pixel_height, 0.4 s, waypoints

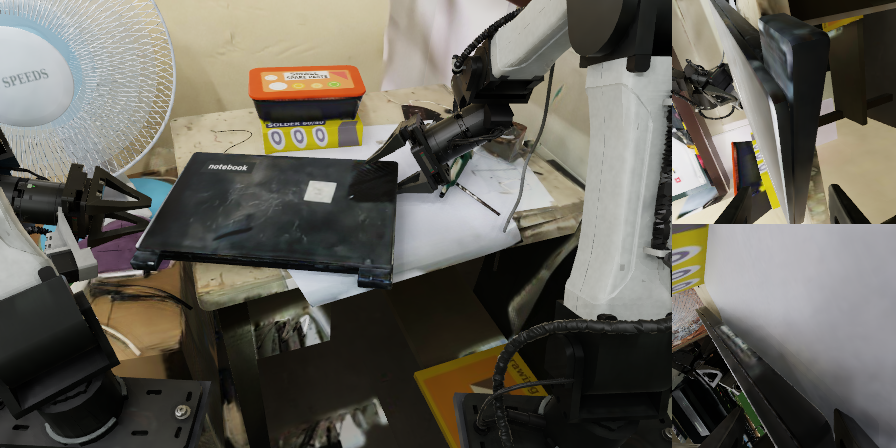R 83 407 569, -79 61 3, 57 76 -33, 55. L -260 417 479, 93 31 20, -34 93 11, 47. Camera 439, 2 67 74, 100 -3 0

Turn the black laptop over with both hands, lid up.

R413147060519510460499 L116199052510495515501
